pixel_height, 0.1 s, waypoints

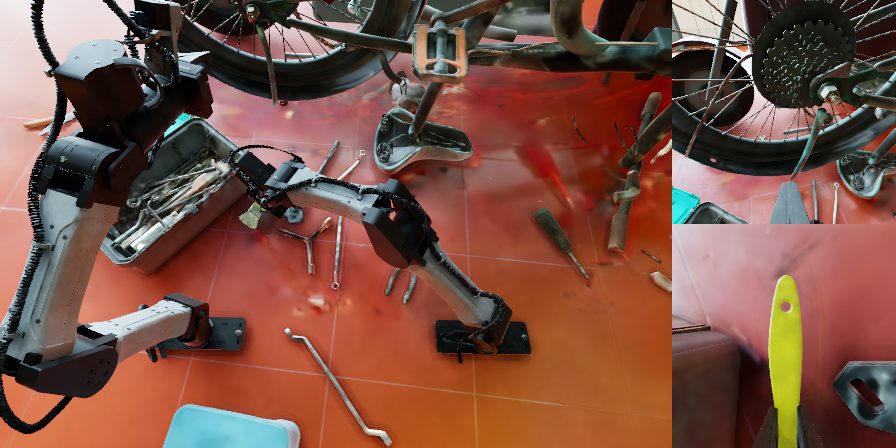R -184 815 493, -28 85 44, 75 48 -45, 12. L -203 386 477, 33 16 93, 94 0 -33, 0. Camera 860, -1 89 45, 100 1 0

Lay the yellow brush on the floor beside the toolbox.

R269199027502502499488 L200048495510499496500
